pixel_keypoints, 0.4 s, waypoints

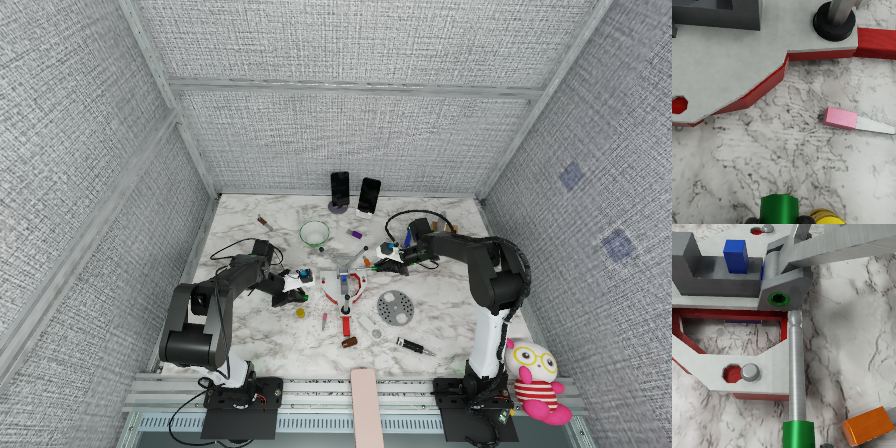R 146 147 946, -84 37 40, -8 -80 59, 13. L -107 224 860, 65 46 60, 8 75 -66, 16. Camera 882, 2 -62 -79

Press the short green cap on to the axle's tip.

R575551496542573500542565492 L439572539475588526475580512
